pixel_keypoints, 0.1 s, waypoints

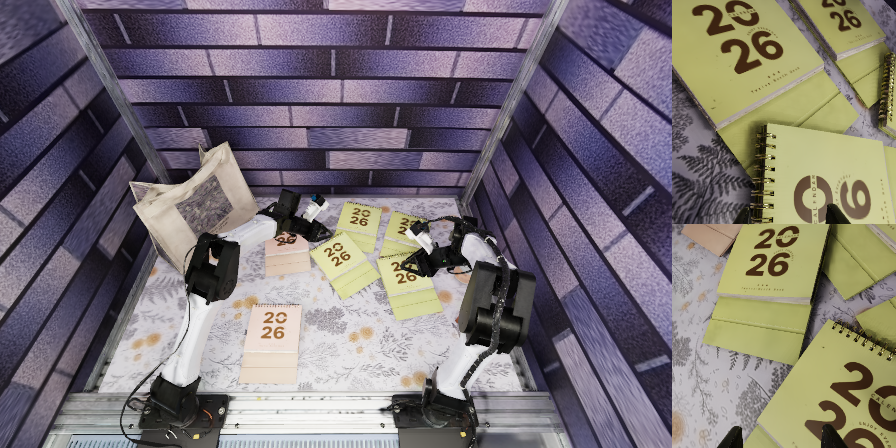R 212 117 896, -70 23 68, 60 -33 73, 42. L -33 30 1038, 77 21 60, 53 30 -79, 40. Camera 882, 1 -64 -77

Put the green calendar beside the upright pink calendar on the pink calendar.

R609549500565566496576551503 L463501505496516509488509501
